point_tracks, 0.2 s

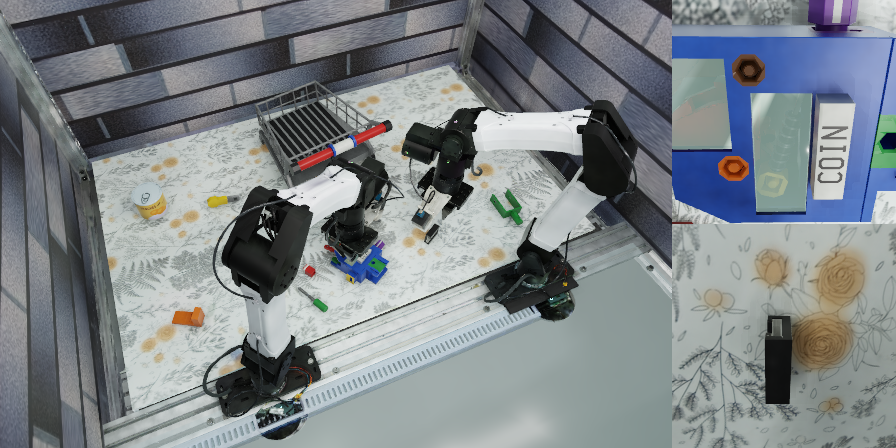R 231 -27 1091, 1 59 80, -79 -48 37, 31. L 28 66 1047, 1 59 81, 79 49 -36, 17. Camera 955, 0 -59 -81
0: (448.7, 176.0, 0.994)
1: (449.1, 217.4, 1.081)
2: (429.3, 206.6, 1.100)
10: (349.7, 221.6, 0.950)
11: (355.9, 259.2, 1.040)
12: (342.0, 250.3, 1.054)

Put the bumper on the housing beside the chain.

0: (447.3, 178.3, 1.001)
1: (446.9, 219.2, 1.089)
2: (427.1, 207.9, 1.108)
10: (349.7, 221.7, 0.950)
11: (355.8, 259.3, 1.040)
12: (341.9, 250.4, 1.054)
